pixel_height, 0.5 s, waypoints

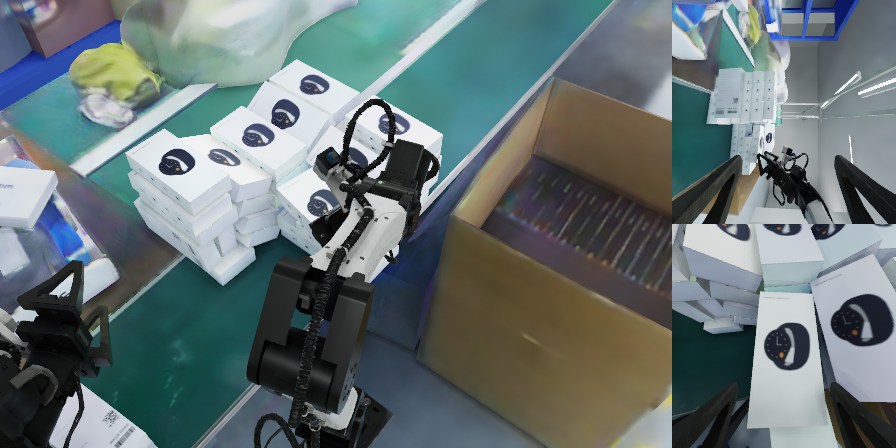R 4 759 622, -40 71 58, 77 -8 63, 93. L -315 651 414, 13 3 99, -1 -100 3, 94. Camera 912, 0 78 63, 100 1 0

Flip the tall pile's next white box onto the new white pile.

R342229123490500504501 L087293262500500500499
